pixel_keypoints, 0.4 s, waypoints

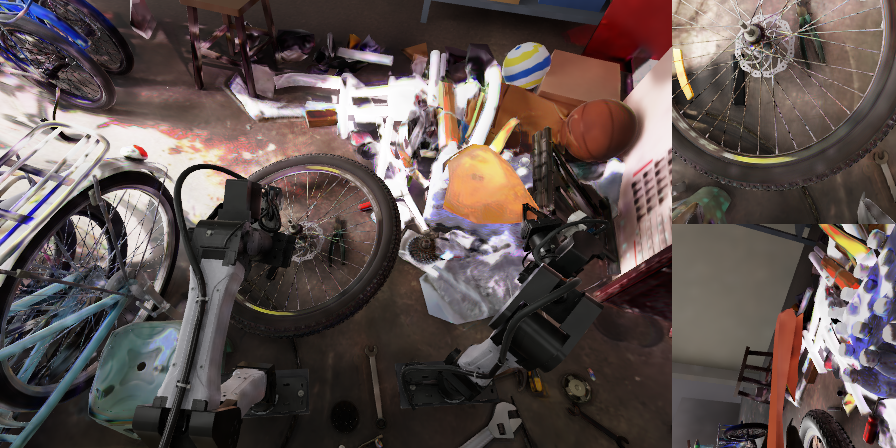R 463 -37 855, -4 -78 62, 26 59 76, 3. L -135 46 748, 14 9 99, 96 21 -16, 76. Camera 1089, -1 -54 -84

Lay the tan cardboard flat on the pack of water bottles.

R683517610681462601680468593 L377498439428501455376493447
